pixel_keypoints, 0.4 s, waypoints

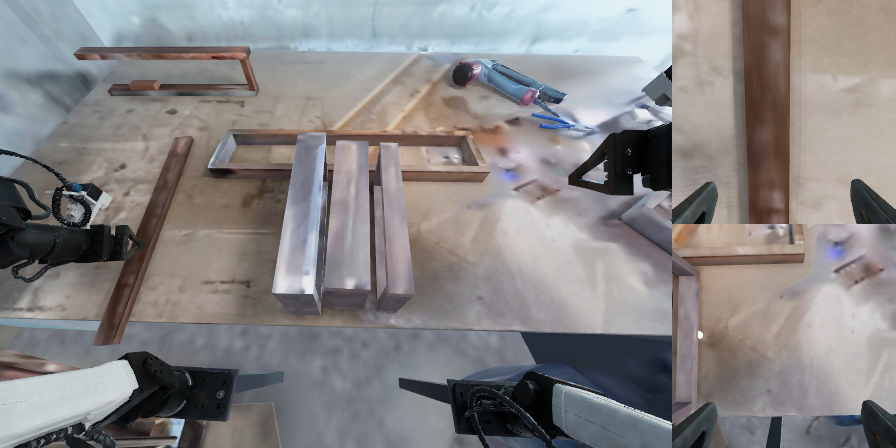R 369 -59 316, 2 5 100, 100 4 -3, 94. L -467 48 513, -2 14 99, 100 -7 3, 86. Camera 550, -1 -51 -86

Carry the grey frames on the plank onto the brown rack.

L231541574312540556267544560
